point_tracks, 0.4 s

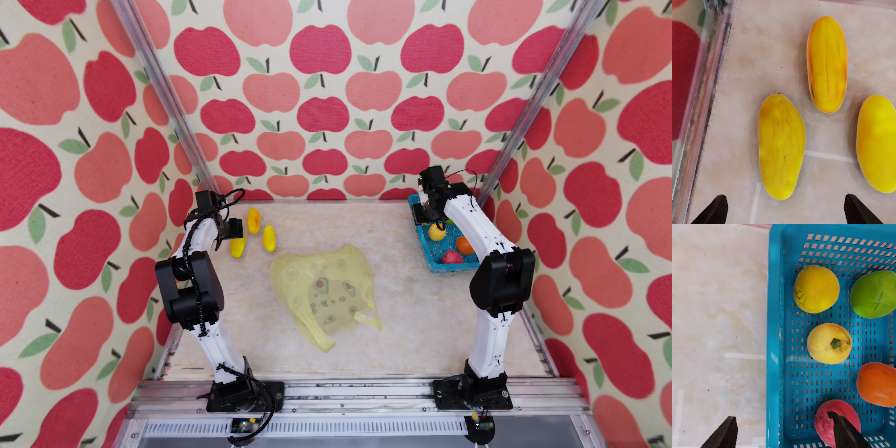R 306 -22 929, 13 21 97, 98 -18 -9, 59. L -377 28 965, -9 12 99, 99 -13 10, 74. Camera 891, -1 -64 -77
0: (433.7, 208.0, 0.812)
1: (414.4, 219.6, 0.932)
2: (437.8, 215.3, 0.925)
10: (217.8, 228.2, 0.846)
11: (242.9, 230.2, 0.970)
12: (215.7, 233.7, 0.960)

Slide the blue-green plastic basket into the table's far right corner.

0: (433.7, 207.1, 0.809)
1: (413.8, 218.4, 0.929)
2: (437.6, 214.1, 0.922)
10: (217.8, 228.3, 0.846)
11: (242.9, 230.2, 0.970)
12: (215.7, 233.7, 0.960)
